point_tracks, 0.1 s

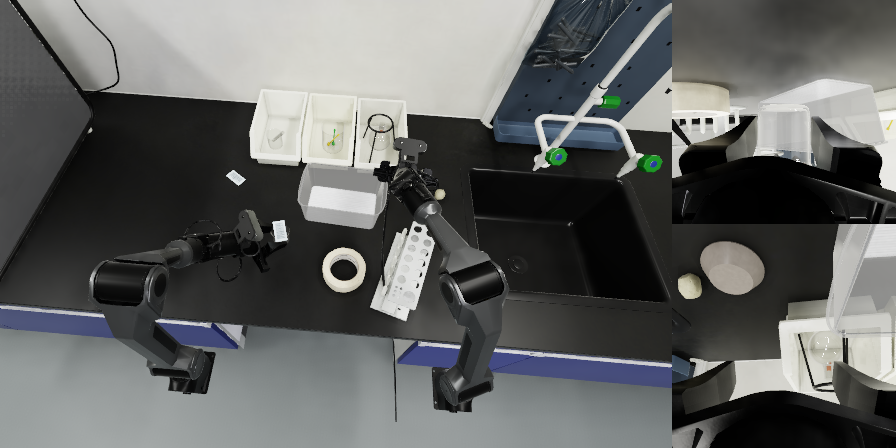R 186 -141 970, 15 -26 95, -97 -20 10, 82. L -156 34 955, 78 -12 61, -43 -82 38, 46. Camera 922, 2 -50 -87
0: (405.2, 178.6, 0.856)
1: (422.3, 175.9, 0.965)
2: (385.4, 168.9, 0.975)
10: (235.8, 243.4, 0.882)
11: (273.8, 226.4, 0.968)
12: (282.8, 246.9, 0.943)

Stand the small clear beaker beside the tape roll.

0: (405.2, 178.7, 0.856)
1: (422.5, 176.0, 0.965)
2: (385.3, 168.9, 0.975)
10: (249.6, 241.6, 0.898)
11: (289.8, 229.6, 0.976)
12: (295.7, 248.8, 0.947)
